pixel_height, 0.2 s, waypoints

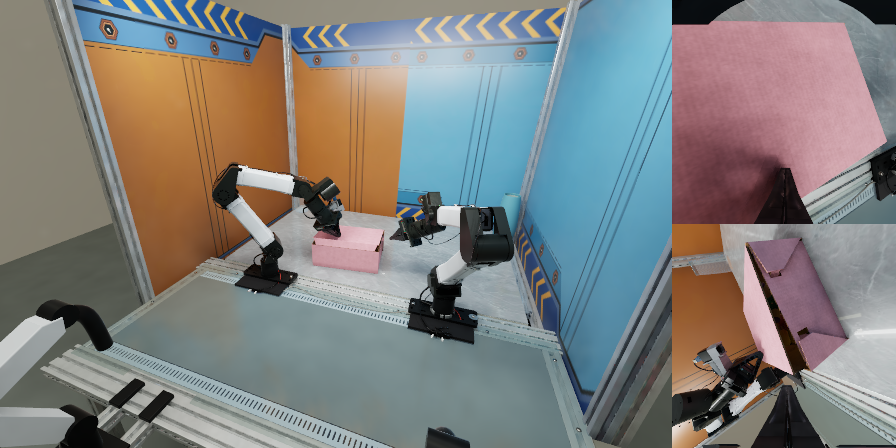R 205 482 994, -67 54 51, 27 82 -51, 0. L 9 501 1066, 52 83 21, 79 -37 -49, 0. Camera 634, 0 39 92, 100 0 0

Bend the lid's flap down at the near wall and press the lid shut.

R389238155515529501500 L338234133
